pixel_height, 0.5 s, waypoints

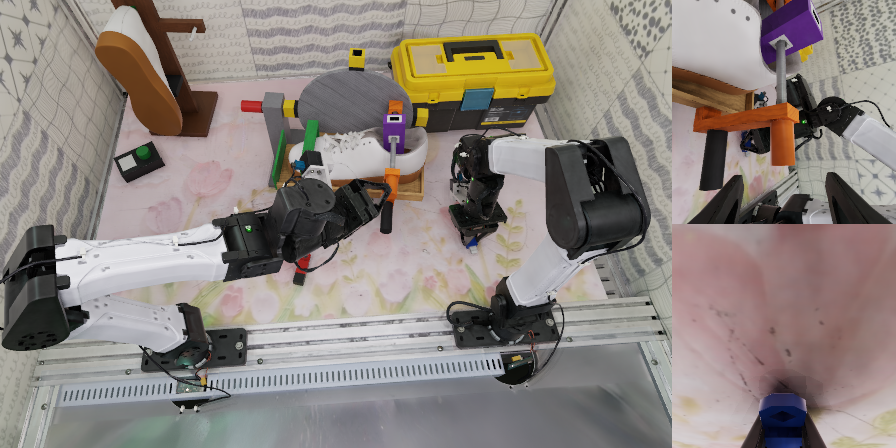R 281 819 406, 5 98 -22, 98 -1 19, 22. L 52 589 370, 71 34 62, 48 -88 -6, 59. Camera 833, -2 88 48, 100 2 0

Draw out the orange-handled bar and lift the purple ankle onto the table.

R470239014500500500515 L374198244500500500501
